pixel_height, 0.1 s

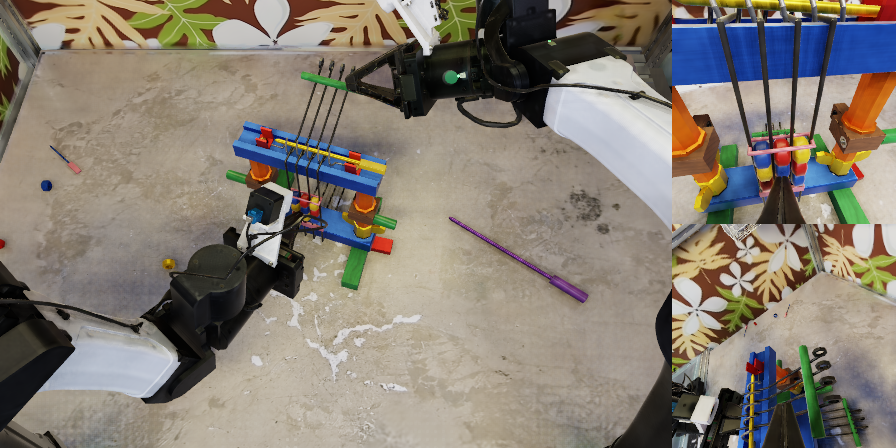R 19 462 434, -91 37 20, 36 47 81, 0. L -59 612 335, 47 25 85, 88 -1 -48, 0. Camera 720, -1 88 48, 100 1 0

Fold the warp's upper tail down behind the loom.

R354079258499500503500 L296221108
